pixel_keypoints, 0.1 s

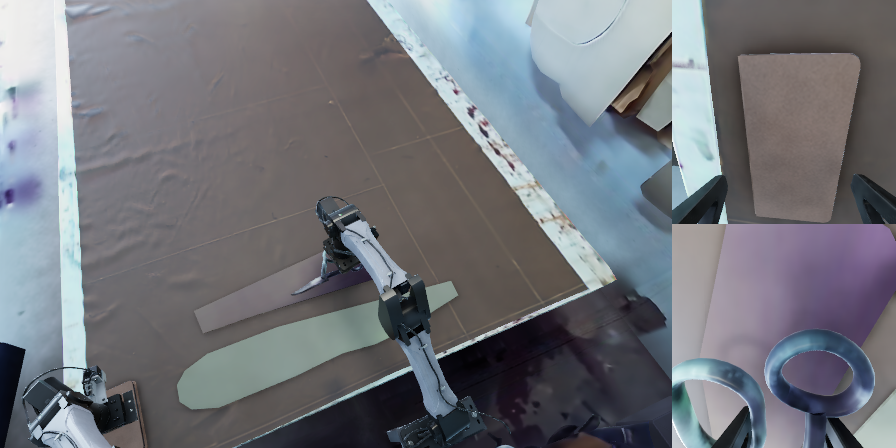R 17 114 1092, -1 49 87, 56 72 -41, 48. L -530 463 890, -14 48 86, 90 -31 32, 91. Camera 1063, 0 -50 -86

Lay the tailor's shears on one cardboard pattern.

R505535520499551515509575517 L257789502306774502252809501
